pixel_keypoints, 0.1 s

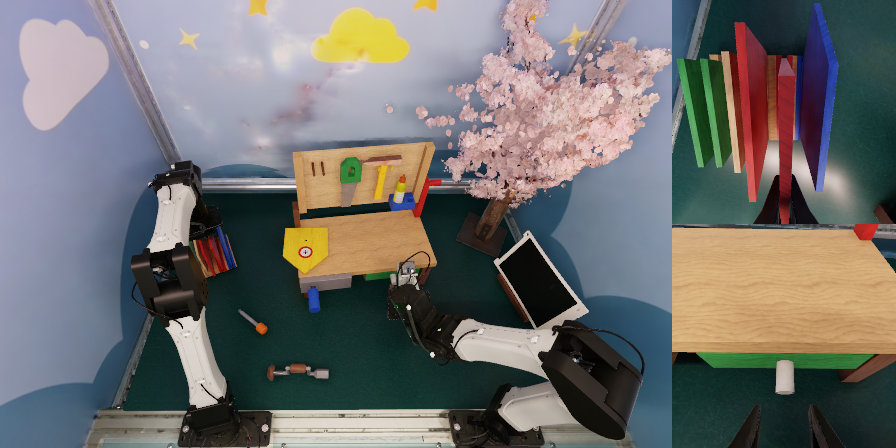R 166 170 884, -11 -33 94, 99 -9 8, 36. L -356 36 931, -7 51 86, 91 -33 27, 6. Camera 897, 1 -63 -77

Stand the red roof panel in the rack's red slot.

R577634500551597500573594500 L361484508377518505371521507
